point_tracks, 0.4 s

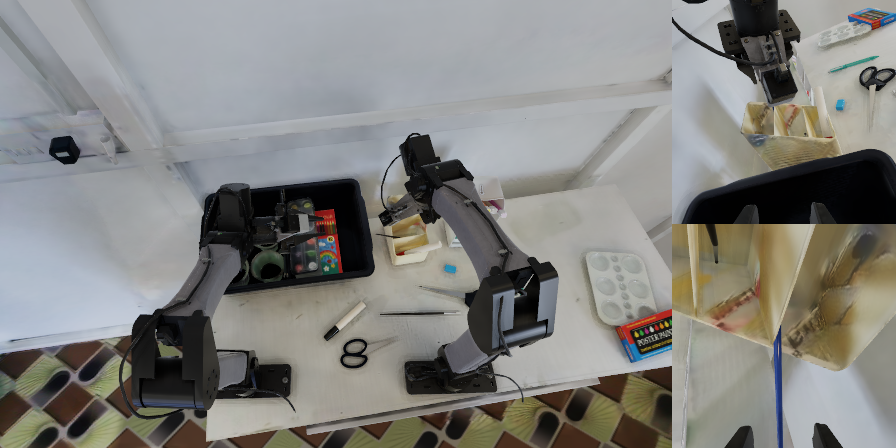R 222 -52 854, 29 8 95, -42 -89 20, 33. L -38 6 782, 96 -7 26, 10 99 -11, 29. Camera 900, -2 -49 -87
0: (427.1, 194.3, 0.739)
1: (435.0, 212.1, 0.848)
2: (424.5, 192.5, 0.859)
10: (262.6, 231.1, 0.751)
11: (319.7, 238.0, 0.780)
12: (317.5, 215.6, 0.785)

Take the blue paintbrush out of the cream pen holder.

0: (429.0, 194.6, 0.762)
1: (437.0, 211.8, 0.870)
2: (425.4, 193.0, 0.882)
10: (262.6, 231.1, 0.751)
11: (319.8, 238.0, 0.780)
12: (317.5, 215.6, 0.785)
